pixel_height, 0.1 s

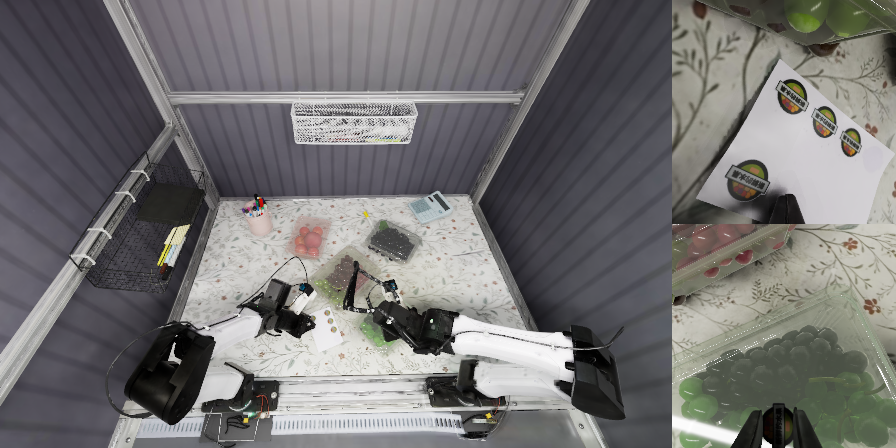R 153 786 298, -15 82 55, 96 -1 28, 19. L -80 864 300, 64 76 12, 69 -50 -52, 0. Camera 879, 0 77 64, 100 0 0

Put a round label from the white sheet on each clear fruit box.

R390317092500500500487 L310327010498499503500
